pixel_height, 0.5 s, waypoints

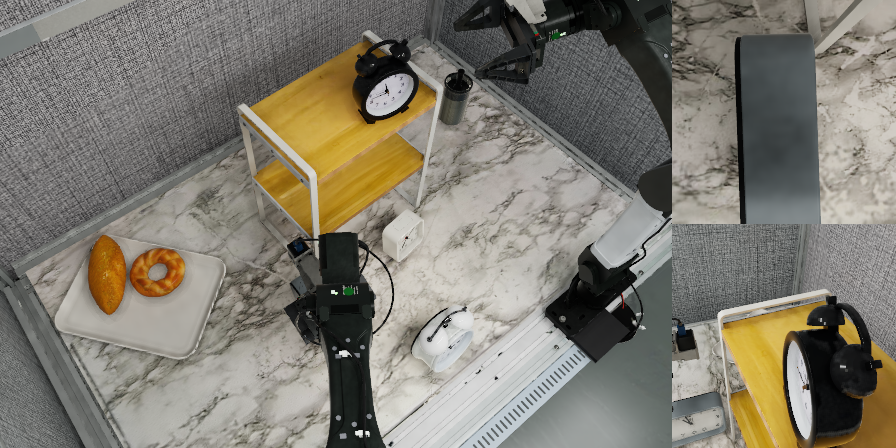R 197 591 679, -95 25 -20, -23 -8 97, 92. L -20 906 416, -15 89 43, 83 -12 54, 87. Camera 1062, 0 85 53, 100 0 0

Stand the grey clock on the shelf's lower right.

R467044472496499502501 L340317153482498493499
